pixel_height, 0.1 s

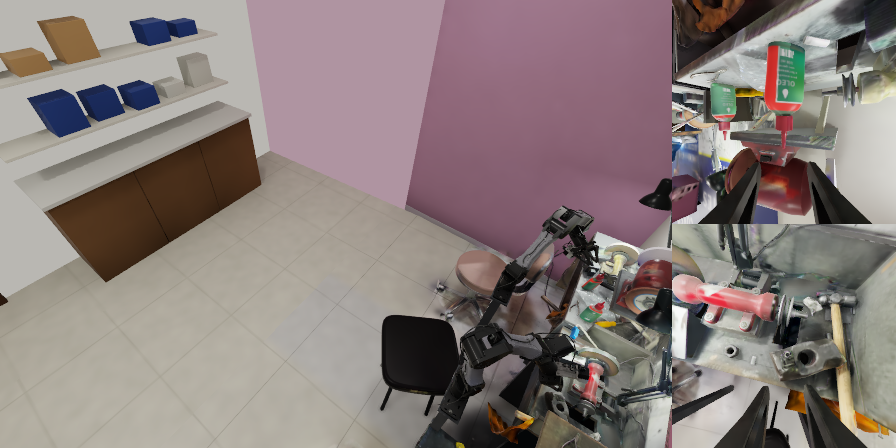R 808 1221 451, 57 76 -31, -45 -3 -89, 36. L 1247 1199 1011, 34 48 -81, 93 -5 35, 46. Camera 1348, 0 68 73, 100 0 0

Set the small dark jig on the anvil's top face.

R559383131501501499501 L592262148500500500501
